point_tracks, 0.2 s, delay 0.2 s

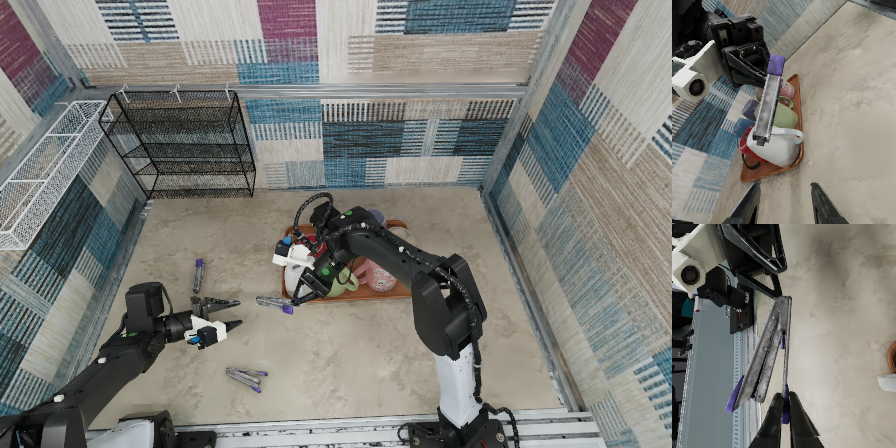R -87 168 797, -65 72 24, 10 -23 97, 6. L -224 199 805, 88 -12 45, 9 99 10, 39. Camera 883, -2 -64 -77
0: (331.8, 262.3, 0.768)
1: (295.4, 302.5, 0.785)
2: (297.8, 297.5, 0.810)
10: (177.6, 326.8, 0.750)
11: (237.2, 326.0, 0.808)
12: (234.2, 300.3, 0.802)

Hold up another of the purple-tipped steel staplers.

0: (332.4, 261.9, 0.767)
1: (296.0, 301.2, 0.787)
2: (297.9, 297.3, 0.806)
10: (176.1, 317.6, 0.738)
11: (237.6, 315.3, 0.791)
12: (233.7, 290.3, 0.775)
